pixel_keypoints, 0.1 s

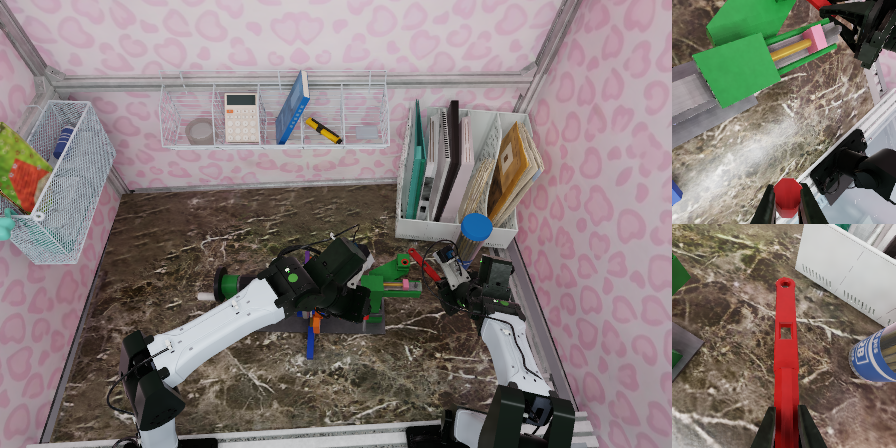R 257 144 957, -29 -12 95, 88 -43 21, 16. L 58 174 806, 55 37 75, 78 9 -62, 15. Camera 979, 0 -57 -82

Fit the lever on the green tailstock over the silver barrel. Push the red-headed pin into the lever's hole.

R632602454604579466611575460 L498582480541594483534589474
